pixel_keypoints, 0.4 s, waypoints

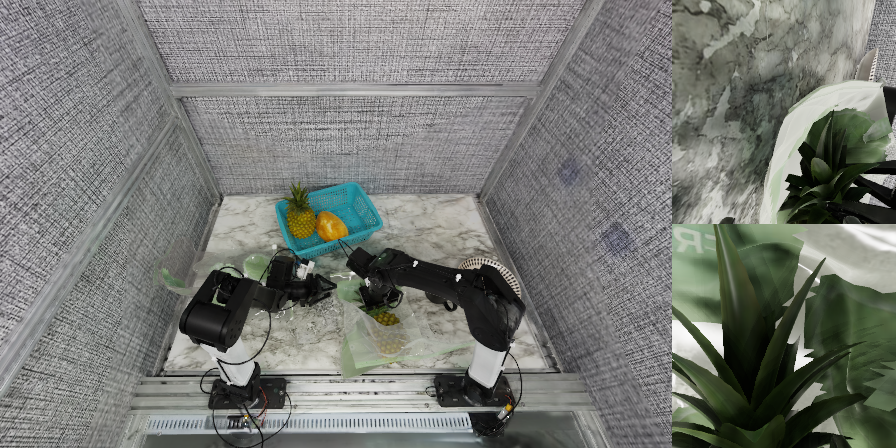R 126 247 868, 3 60 80, 95 -27 17, 47. L -20 215 904, 87 11 47, 42 -67 -62, 49. Camera 887, 0 -63 -78

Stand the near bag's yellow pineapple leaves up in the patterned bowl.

R542599513529625512545617513 L463599509500591515493605508
